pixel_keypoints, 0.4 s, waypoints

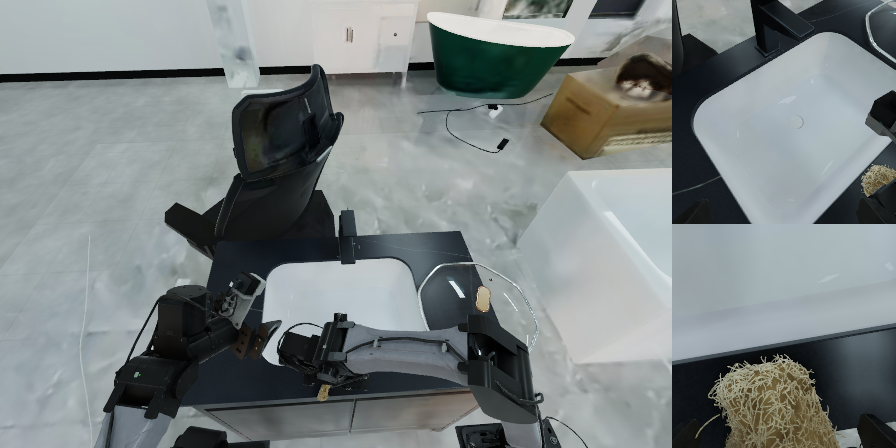R 4 343 717, 4 50 87, 100 5 -8, 91. L -153 183 635, 49 -10 87, 80 44 -40, 82. Camera 808, 0 -66 -75

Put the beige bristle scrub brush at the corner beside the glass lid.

R500716535477721529526727530 L378669501445656499408613503
